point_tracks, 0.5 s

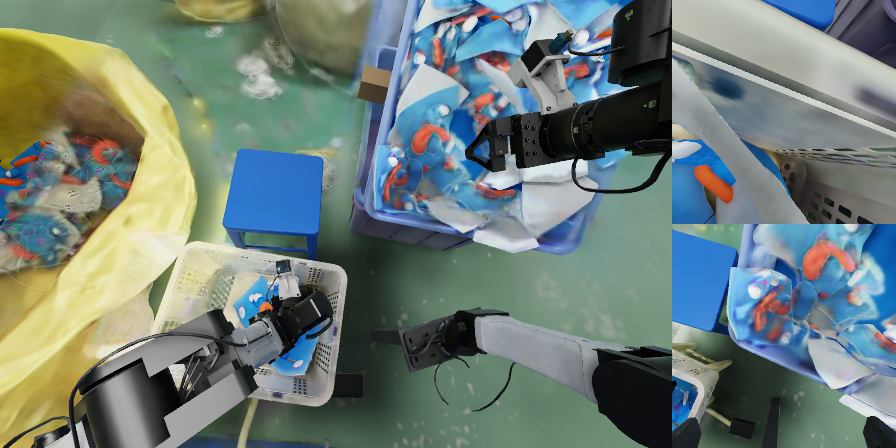R 254 -118 417, -23 -9 97, 96 -19 21, 95. L -95 170 718, 3 -27 96, 97 -21 -9, 4. Camera 1194, 12 -37 -92
0: (585.7, 129.1, 0.301)
1: (467.1, 153.6, 0.405)
2: (528.0, 143.8, 0.429)
10: (292.1, 313.6, 0.602)
11: (304.9, 286.4, 0.717)
12: (296.2, 288.0, 0.719)

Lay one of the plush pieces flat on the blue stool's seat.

10: (290.0, 321.6, 0.546)
11: (303.4, 290.8, 0.660)
12: (295.7, 292.3, 0.662)
